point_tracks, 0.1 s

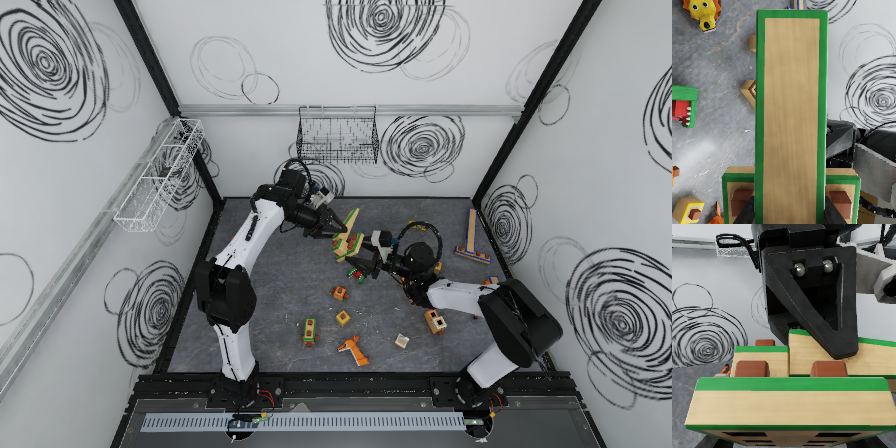R 48 72 782, -94 -31 15, 34 -75 58, 63. L 11 20 787, 84 36 40, 52 -37 -77, 32. Camera 886, 1 -64 -77
0: (394.1, 263.4, 0.764)
1: (348.5, 261.4, 0.758)
2: (357.3, 238.0, 0.806)
10: (302.4, 215.7, 0.739)
11: (344.9, 227.9, 0.767)
12: (335.2, 234.3, 0.808)

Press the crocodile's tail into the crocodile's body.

0: (394.1, 263.4, 0.764)
1: (349.2, 259.5, 0.762)
2: (356.6, 239.7, 0.802)
10: (302.2, 215.4, 0.737)
11: (343.5, 228.3, 0.771)
12: (336.4, 232.8, 0.800)
